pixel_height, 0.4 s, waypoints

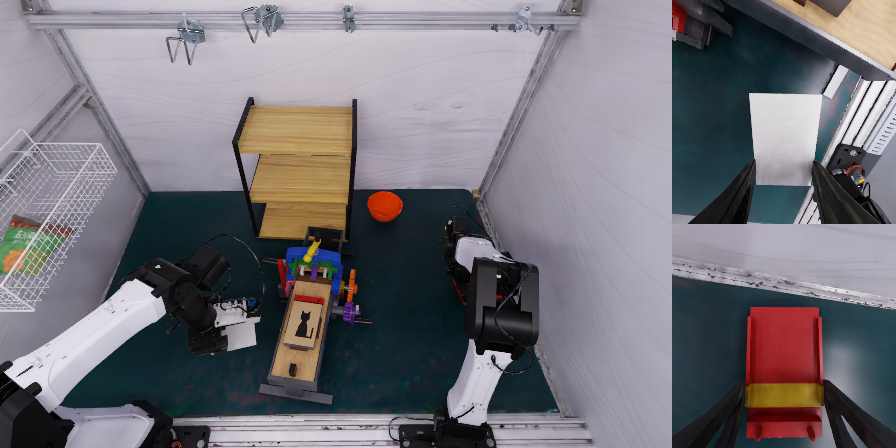R 372 834 501, 48 87 10, 18 1 -98, 79. L -251 741 319, 15 99 2, 25 -2 -97, 57. Camera 873, 0 75 66, 100 0 0

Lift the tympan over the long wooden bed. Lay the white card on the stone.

R473287039500500500460 L248315187498427512459
